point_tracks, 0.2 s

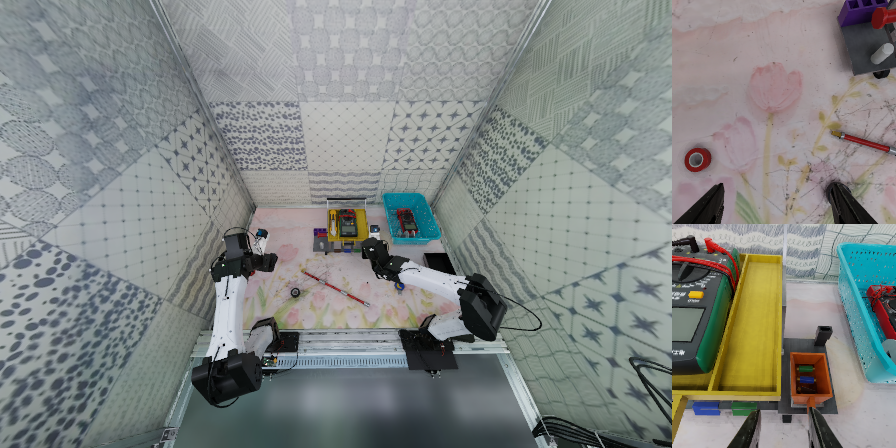R 160 83 854, 1 -37 93, 100 -5 -4, 30. L -278 136 760, 11 4 99, 98 15 -12, 69. Camera 887, 0 -63 -77
0: (376.0, 256.3, 0.742)
1: (365.6, 242.5, 0.855)
2: (376.7, 242.0, 0.853)
10: (250.7, 262.7, 0.641)
11: (277.8, 259.6, 0.755)
12: (257.1, 255.8, 0.765)

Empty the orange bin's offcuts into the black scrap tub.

0: (381.4, 269.3, 0.763)
1: (370.3, 250.5, 0.865)
2: (381.1, 250.4, 0.866)
10: (250.7, 262.7, 0.641)
11: (277.9, 259.6, 0.755)
12: (257.0, 255.8, 0.766)
